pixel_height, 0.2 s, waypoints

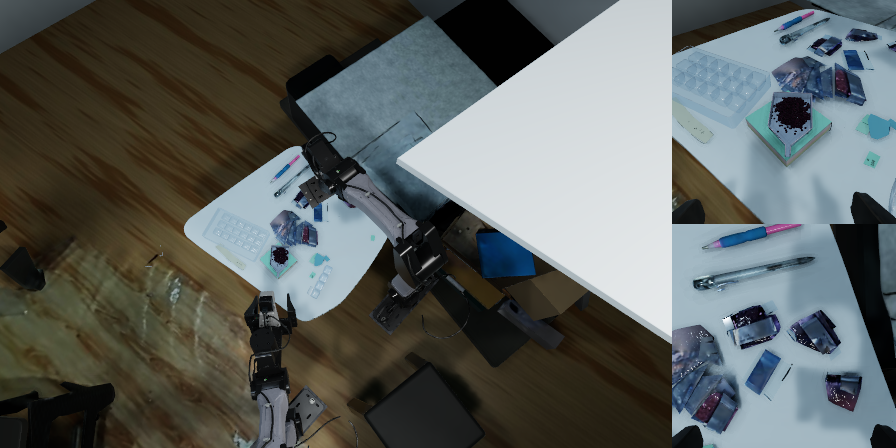R -35 1202 477, -19 94 30, 84 -1 54, 91. L -170 1262 179, -5 42 91, 100 -1 6, 80. Camera 1368, 0 96 29, 100 0 0

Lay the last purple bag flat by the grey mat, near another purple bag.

R324182190505503503501 L273300107500500500501
